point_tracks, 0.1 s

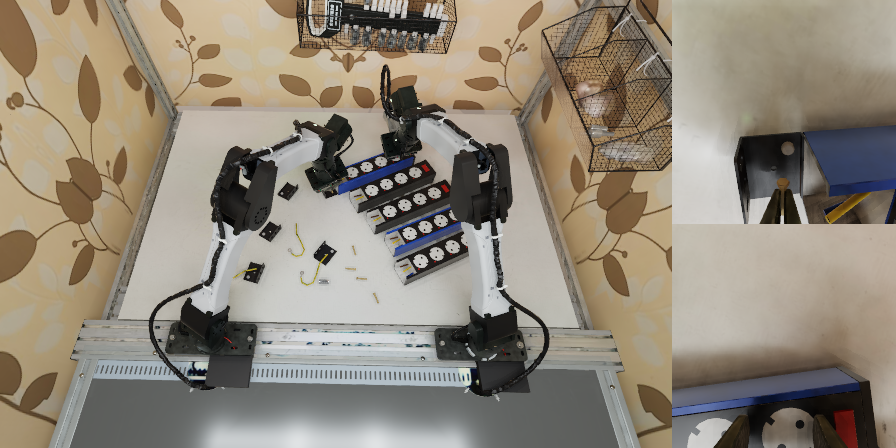R 166 -210 1070, -12 11 99, 96 -25 14, 40. L -16 -105 1048, 11 36 93, 91 -42 5, 4. Camera 884, 0 -50 -87
0: (405.7, 137.8, 0.952)
1: (383.4, 154.2, 1.066)
2: (402.8, 149.6, 1.074)
10: (324.6, 166.0, 0.936)
11: (334.1, 185.5, 1.048)
12: (326.6, 188.9, 1.047)

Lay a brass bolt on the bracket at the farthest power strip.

0: (405.4, 140.1, 0.957)
1: (383.6, 157.2, 1.070)
2: (402.7, 152.7, 1.079)
10: (323.7, 166.7, 0.944)
11: (332.9, 185.7, 1.057)
12: (326.6, 188.8, 1.056)
